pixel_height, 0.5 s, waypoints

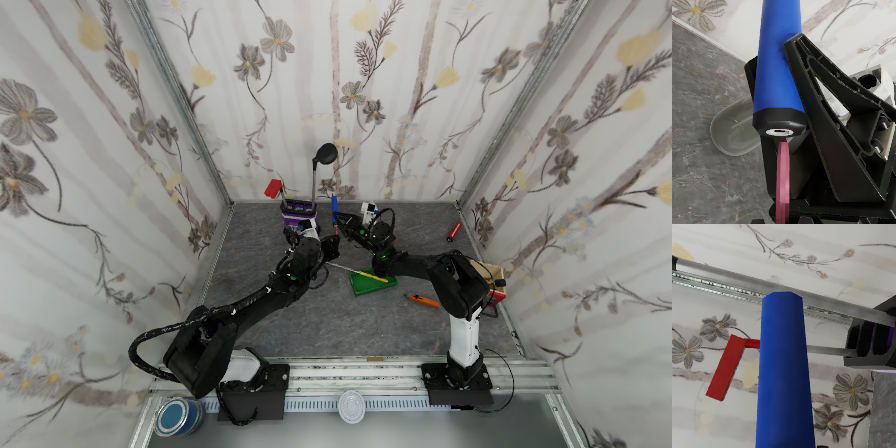R 10 653 563, -75 -11 65, 7 97 25, 24. L 5 665 477, 49 27 83, 66 -73 -15, 14. Camera 897, 1 78 63, 100 -1 0

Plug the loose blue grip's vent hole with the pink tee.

R337217244500500500476 L335239230499500501486
